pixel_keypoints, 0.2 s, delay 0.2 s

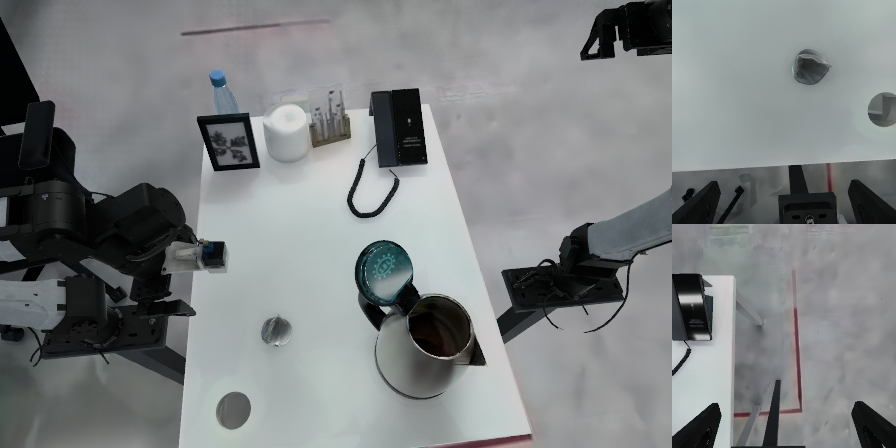R 454 -281 647, -5 2 100, 99 -9 5, 95. L -239 99 661, 35 45 82, 4 87 -50, 95. Camera 779, 0 -50 -86

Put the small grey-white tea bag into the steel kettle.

L339571539374667526397572524
